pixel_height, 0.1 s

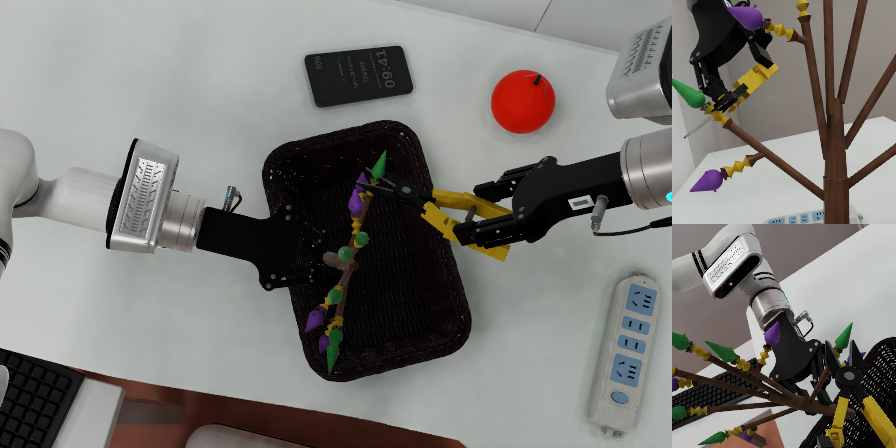R 128 670 179, -73 68 -3, 42 49 76, 50. L -4 784 160, 96 18 -21, -24 20 -95, 15. Camera 1005, 0 97 24, 100 0 0

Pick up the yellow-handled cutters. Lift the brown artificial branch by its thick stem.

R501224333506498500496 L332260221500500500485
